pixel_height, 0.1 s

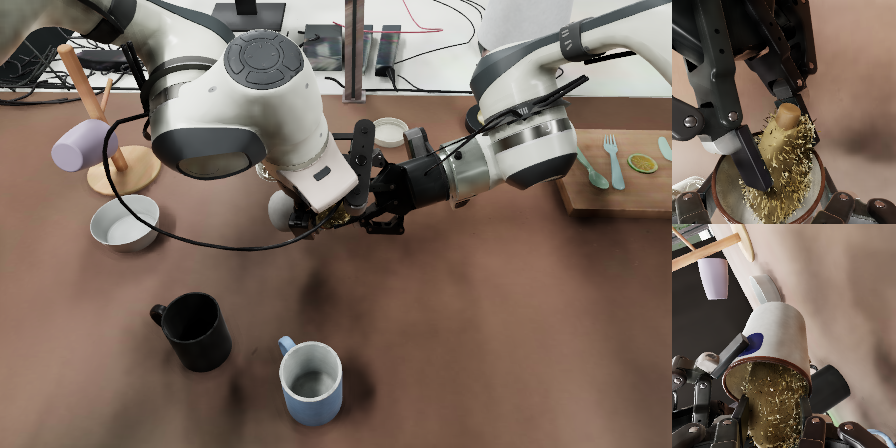R -6 538 493, -96 24 -17, 29 86 -42, 42. L -38 556 513, 10 94 34, -13 35 -93, 77. Camera 676, -1 76 65, 100 1 0

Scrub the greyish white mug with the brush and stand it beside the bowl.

R336209142451524518460 L317208121500500500460
